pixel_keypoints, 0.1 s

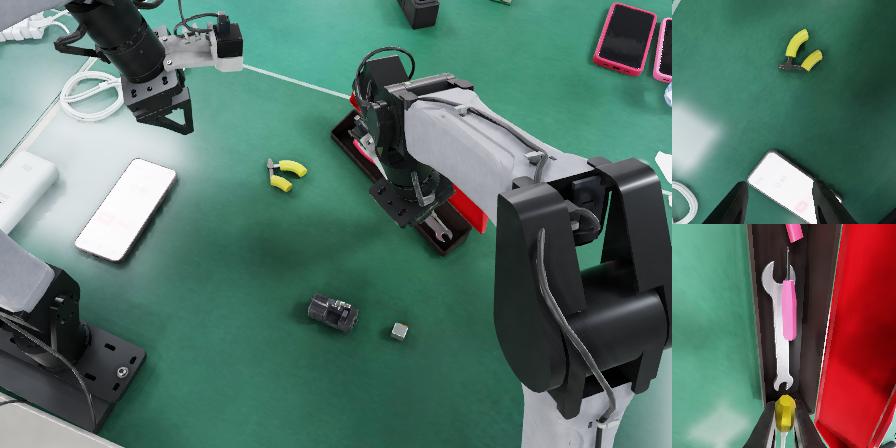R 120 -26 746, 27 29 92, 75 -66 -1, 13. L -198 -145 712, 23 43 87, 29 83 -48, 49. Camera 696, 2 -51 -86

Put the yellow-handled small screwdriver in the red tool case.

R578426517584483514595469515 L295233500351364498343301501
